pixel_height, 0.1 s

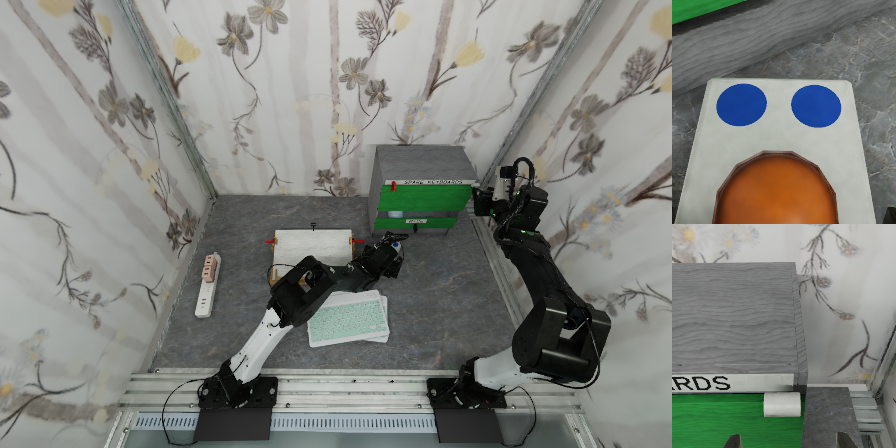R 449 567 589, -3 25 97, 100 0 3, 41. L 193 846 532, 41 56 72, 87 -1 -49, 93. Camera 878, 1 78 63, 100 -2 0

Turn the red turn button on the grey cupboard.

R483191311500500500499 L385256041500500500501
